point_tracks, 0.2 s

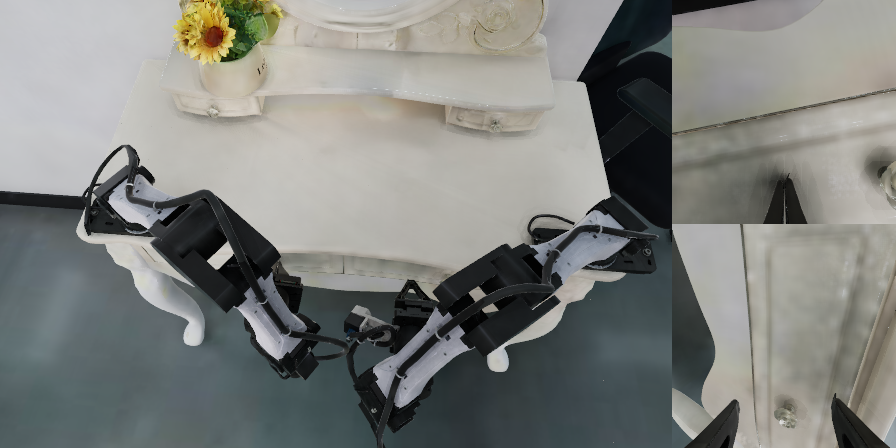R 136 139 866, 10 -61 79, 1 -79 -61, 64. L -115 86 922, -3 -54 84, -98 -14 -13, 0. Camera 908, -1 -48 -88
0: (411.6, 352.3, 0.772)
1: (407.4, 314.1, 0.892)
2: (412.1, 282.8, 0.841)
10: (272.3, 309.5, 0.821)
11: (272.4, 266.7, 0.921)
12: (282.5, 268.0, 0.924)

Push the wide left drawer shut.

0: (411.6, 352.3, 0.771)
1: (407.3, 314.2, 0.892)
2: (412.1, 282.7, 0.840)
10: (271.9, 304.1, 0.816)
11: (273.9, 260.4, 0.915)
12: (284.0, 261.9, 0.917)
